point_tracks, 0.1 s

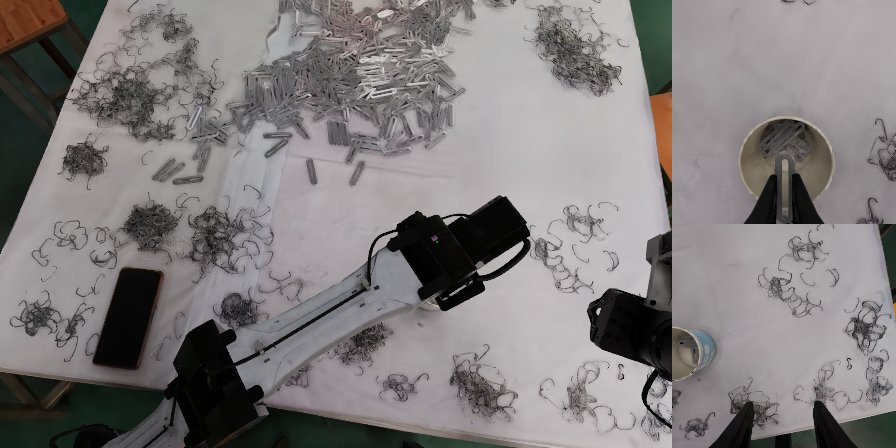R 349 115 540, 12 -3 99, 94 32 -10, 45. L 174 72 662, 31 15 94, 44 85 -28, 12. Camera 761, 1 -35 -93
0: (678.0, 345.2, 0.421)
1: (588.1, 307.1, 0.544)
2: (640.4, 324.6, 0.537)
10: (443.4, 266.0, 0.550)
11: (454.4, 280.2, 0.658)
12: (443.5, 261.6, 0.667)

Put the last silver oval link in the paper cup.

0: (678.1, 345.1, 0.421)
1: (588.3, 307.0, 0.543)
2: (640.3, 324.4, 0.537)
10: (442.4, 269.1, 0.579)
11: (448.4, 283.4, 0.689)
12: (439.5, 267.9, 0.697)
